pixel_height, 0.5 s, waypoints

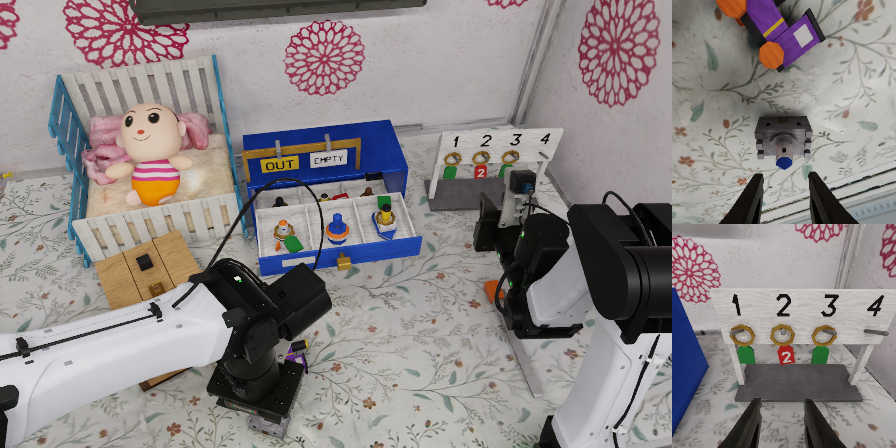R 265 631 602, -5 10 99, 100 -1 5, 33. L -95 673 267, 1 100 0, 96 -1 -29, 35. Camera 745, 0 76 66, 100 0 0

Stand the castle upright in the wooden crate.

R495199114500500500501 L265408051502497499501
